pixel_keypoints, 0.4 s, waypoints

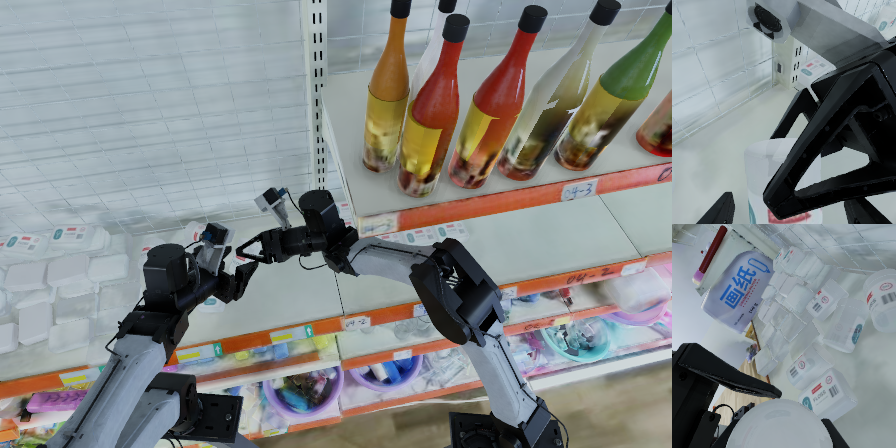R -187 53 853, -98 17 14, 13 -8 99, 48. L -195 70 833, 48 -37 79, 85 42 -32, 68. Camera 885, 2 -55 -83

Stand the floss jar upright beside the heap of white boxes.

R469518462413535508418528455 L345598452407564472365546470
